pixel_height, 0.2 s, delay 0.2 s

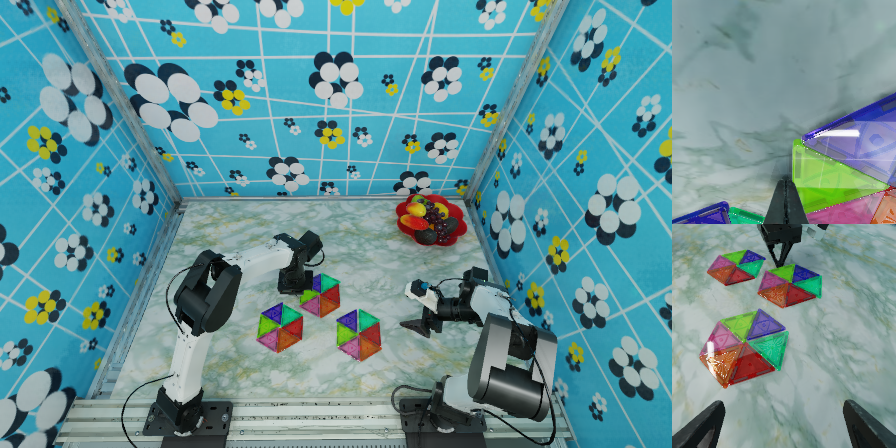R 191 792 353, -79 56 26, 32 1 95, 84. L -121 885 445, -1 100 -1, 100 1 1, 0. Camera 898, 0 77 64, 100 0 0

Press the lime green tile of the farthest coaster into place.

R407309106500500500501 L291290049500500499500
